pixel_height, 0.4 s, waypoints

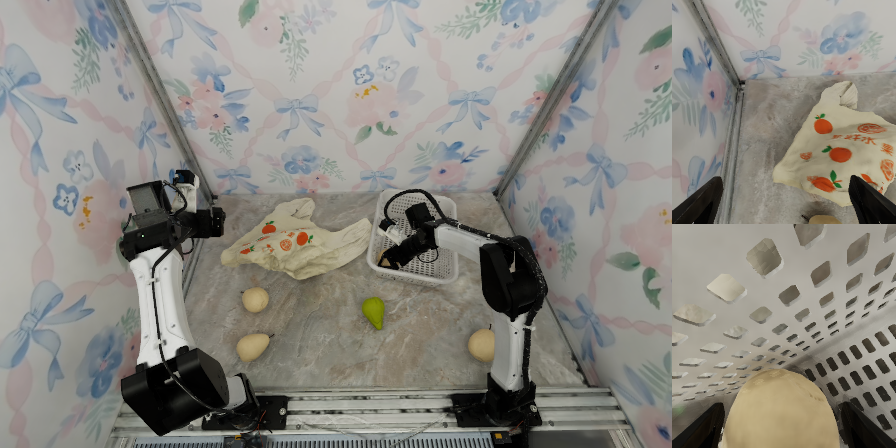R 167 831 537, -52 84 15, 65 28 71, 82. L -333 556 489, 0 60 80, 100 2 -2, 91. Camera 865, -1 77 64, 100 1 0

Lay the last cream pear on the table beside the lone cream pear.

R390259031501502497499 L203215309500500500500
